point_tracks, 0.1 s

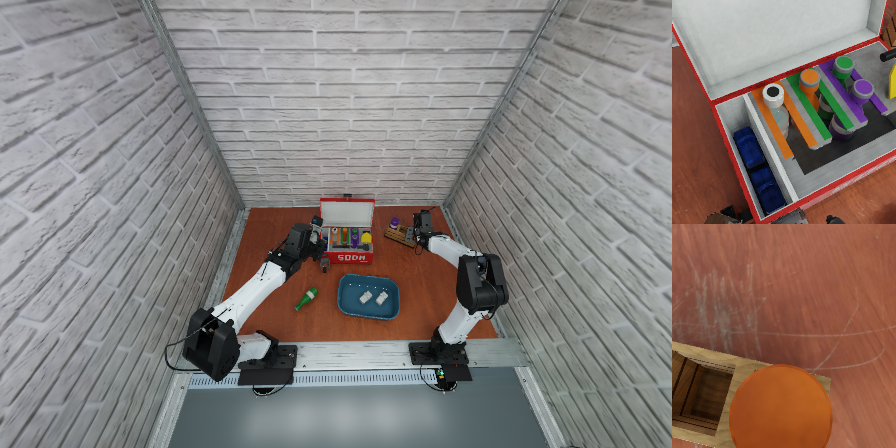R 369 50 997, 21 -3 98, 96 21 -20, 54. L -60 65 832, 36 -20 91, 89 35 -28, 34. Camera 906, 0 -63 -77
0: (420.0, 237.1, 0.880)
1: (407.5, 233.1, 1.005)
2: (423.9, 236.6, 0.990)
10: (305.3, 250.4, 0.723)
11: (326.7, 243.4, 0.825)
12: (314.4, 238.1, 0.840)

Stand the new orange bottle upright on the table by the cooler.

0: (419.5, 234.0, 0.900)
1: (406.9, 229.3, 1.024)
2: (422.9, 232.8, 1.010)
10: (305.3, 250.5, 0.723)
11: (326.7, 243.4, 0.825)
12: (314.4, 238.1, 0.839)
